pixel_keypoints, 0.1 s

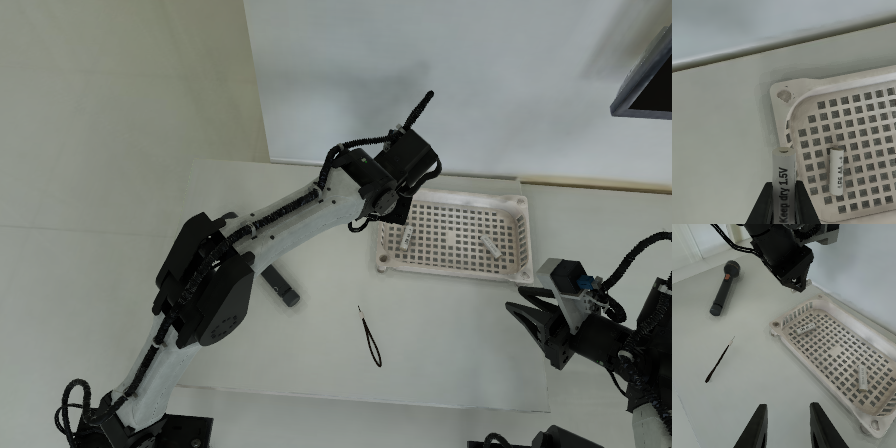R 260 108 714, -64 -33 69, 70 -62 35, 28. L 81 -38 901, 13 3 99, 96 25 -14, 14. Camera 874, 2 -46 -89

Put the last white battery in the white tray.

R768677500674630501691600499 L567472518579476514564468515
